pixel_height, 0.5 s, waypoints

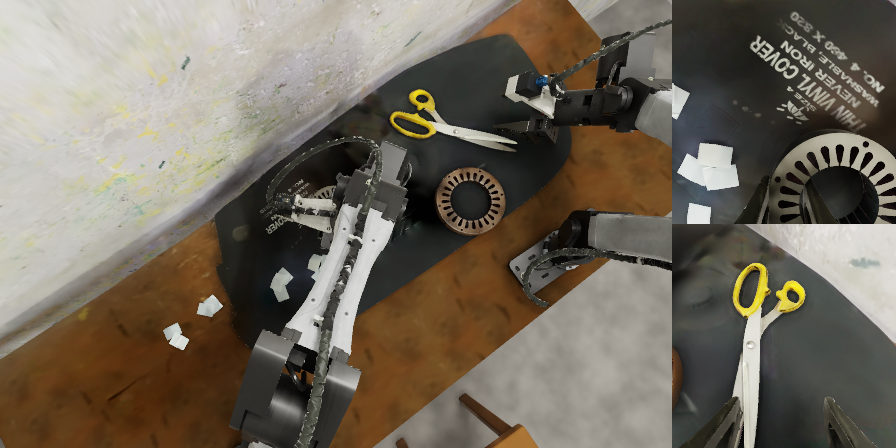R 307 696 334, -71 65 27, 24 -13 96, 60. L -14 719 126, -34 94 8, 22 0 98, 24. Camera 764, 0 98 18, 100 0 0

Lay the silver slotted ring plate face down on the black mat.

R500132046483499501501 L321224049500500508476
